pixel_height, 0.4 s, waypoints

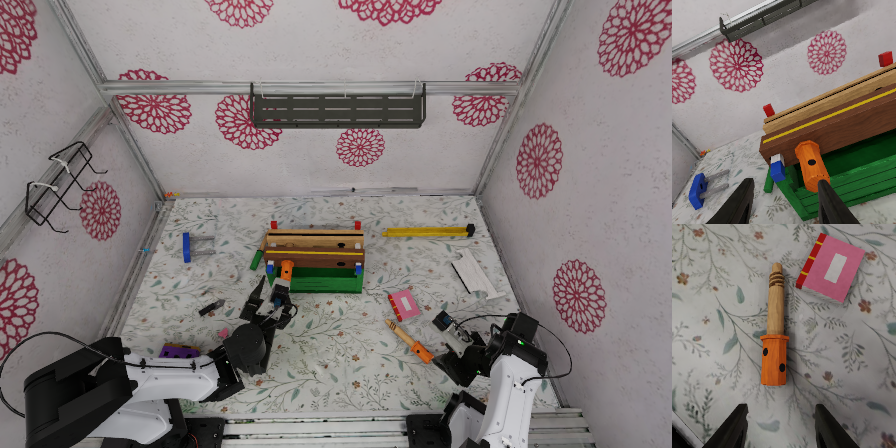R 245 800 269, -40 82 40, 73 2 68, 49. L -152 693 394, 10 3 99, 90 42 -10, 48. Camera 881, -1 77 64, 100 1 0

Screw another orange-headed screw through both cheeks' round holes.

R422353020502503499501 L273284188500500500501
